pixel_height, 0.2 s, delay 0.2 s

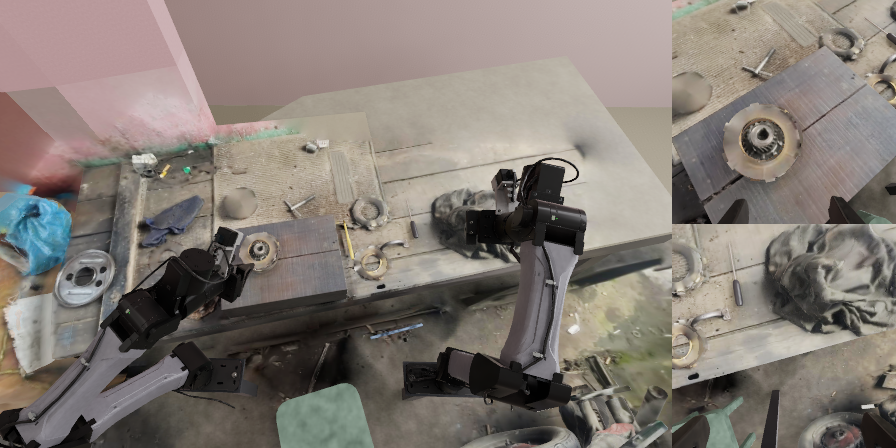R 323 676 359, 3 90 44, 100 0 -6, 92. L -220 725 304, 35 64 69, 89 -1 -46, 48. Camera 976, -1 87 48, 100 1 0

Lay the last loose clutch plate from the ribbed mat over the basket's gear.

R490229300500500500501 L240263252501499499501
